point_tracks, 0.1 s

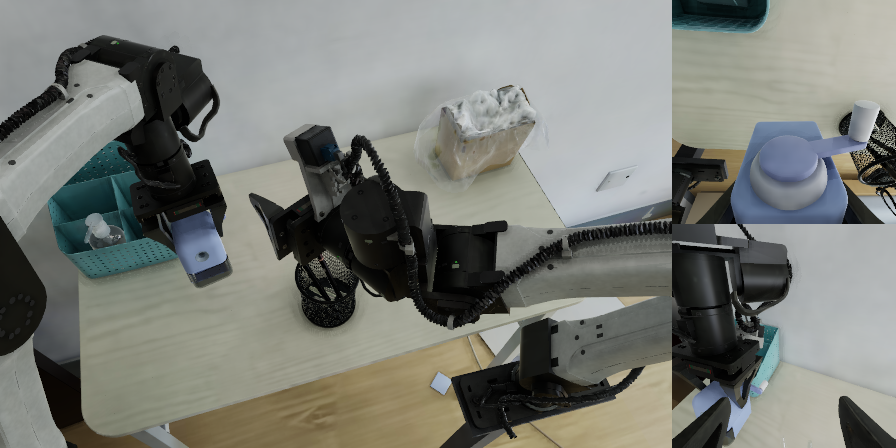R -59 -47 599, -66 -52 54, 74 -53 40, 78. L -187 16 686, 13 71 70, 92 -35 19, 57. Camera 740, 0 -54 -84
0: (355.5, 238.7, 0.534)
1: (251.1, 205.7, 0.580)
2: (317.1, 163.5, 0.619)
10: (163.5, 165.2, 0.602)
11: (223.6, 225.9, 0.693)
12: (167.9, 246.1, 0.678)

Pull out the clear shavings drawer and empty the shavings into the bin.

0: (424.9, 239.4, 0.545)
1: (319.2, 226.0, 0.605)
2: (374.8, 178.4, 0.642)
10: (191.7, 145.4, 0.638)
11: (235.3, 210.9, 0.727)
12: (190.3, 209.0, 0.732)
